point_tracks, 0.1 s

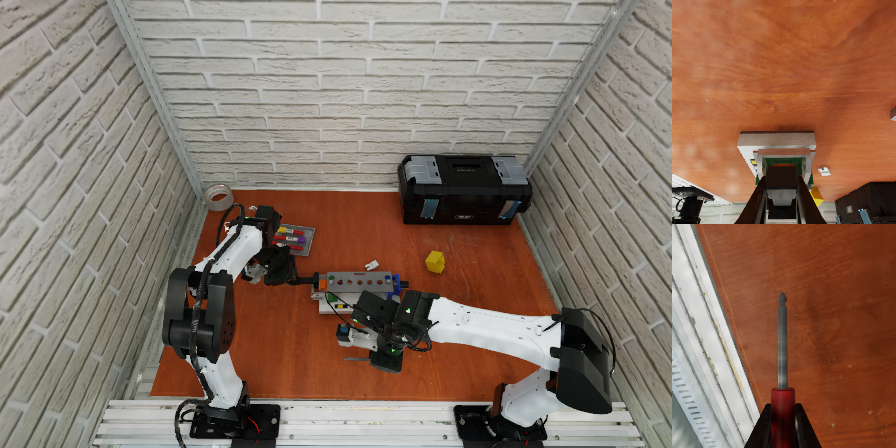R 98 313 764, -18 65 74, 23 -70 67, 16. L -117 152 901, 40 57 72, -1 -78 62, 19. Camera 895, 1 -62 -78
0: (393.7, 338.2, 0.675)
1: (376.8, 366.0, 0.752)
2: (379.0, 351.1, 0.776)
10: (269.7, 257.6, 0.815)
11: (294.1, 272.9, 0.914)
12: (293.0, 285.6, 0.889)

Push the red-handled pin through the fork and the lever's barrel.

0: (378.8, 336.5, 0.672)
1: (366.3, 354.7, 0.765)
2: (369.9, 347.0, 0.776)
10: (269.7, 257.6, 0.815)
11: (293.8, 276.0, 0.908)
12: (293.3, 282.5, 0.895)
